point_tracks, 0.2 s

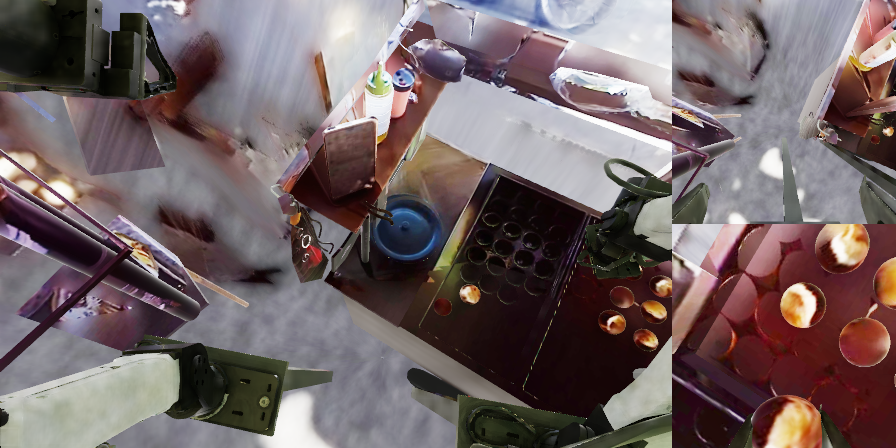R 542 69 737, 49 27 83, 1 95 -32, 36. L -203 -137 344, 18 -7 98, 98 11 -18, 92. Camera 829, -9 -37 -92
0: (613.8, 244.8, 0.638)
1: (602.4, 244.9, 0.746)
2: (609.3, 272.1, 0.728)
10: (-28.9, 15.8, 0.226)
11: (173.0, 80.3, 0.334)
12: (68.7, 75.8, 0.354)

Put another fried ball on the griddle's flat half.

0: (618.1, 240.8, 0.663)
1: (606.0, 241.3, 0.772)
2: (613.3, 266.7, 0.754)
10: (-29.1, 15.5, 0.226)
11: (172.9, 80.0, 0.334)
12: (68.5, 75.3, 0.354)
